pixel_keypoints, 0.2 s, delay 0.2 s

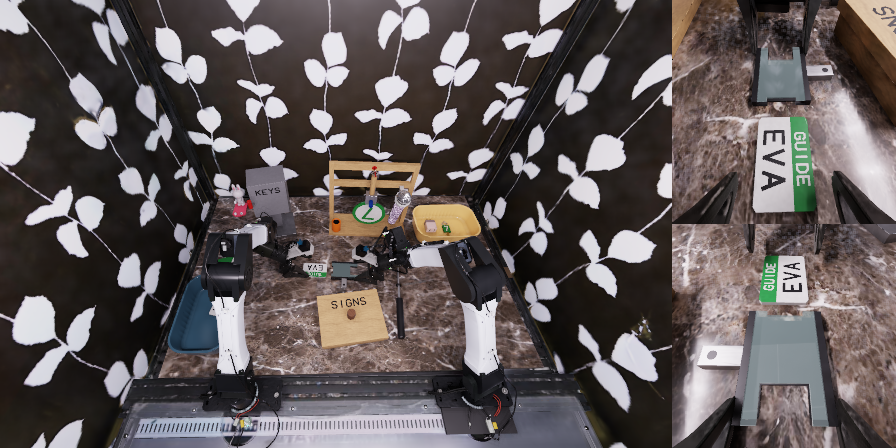R 76 165 986, -83 33 46, 5 -77 64, 69. L -102 147 975, 78 43 45, -6 77 -63, 73. Camera 873, 1 -64 -77

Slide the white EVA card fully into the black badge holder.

R552556500521585503521556497 L441544507469583503473545510
